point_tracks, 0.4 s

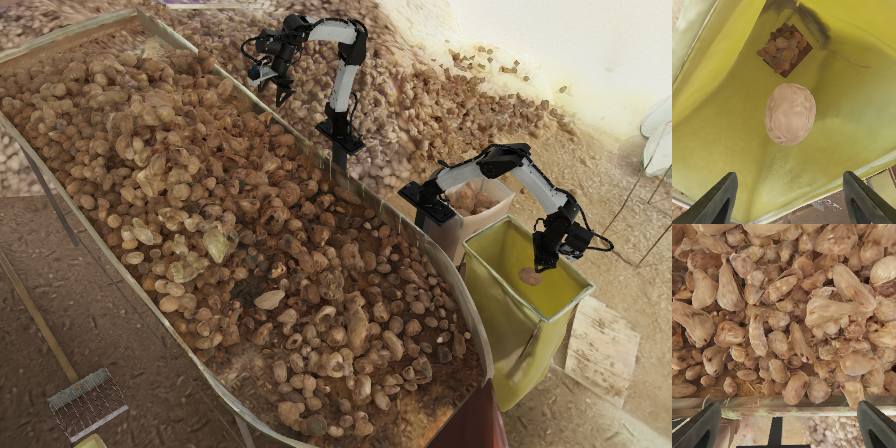R -220 -423 1883, -37 79 48, -64 -60 48, 94. L 659 119 1848, -5 60 80, -16 78 -60, 77. Camera 1516, 0 -63 -78
0: (281.6, 63.0, 1.825)
1: (280.0, 105.1, 1.856)
2: (259.9, 88.3, 1.911)
10: (551.0, 239.0, 1.753)
11: (538.9, 272.7, 1.819)
12: (537.2, 248.4, 1.877)

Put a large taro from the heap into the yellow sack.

10: (553.2, 238.6, 1.750)
11: (542.2, 273.2, 1.814)
12: (540.3, 248.8, 1.875)
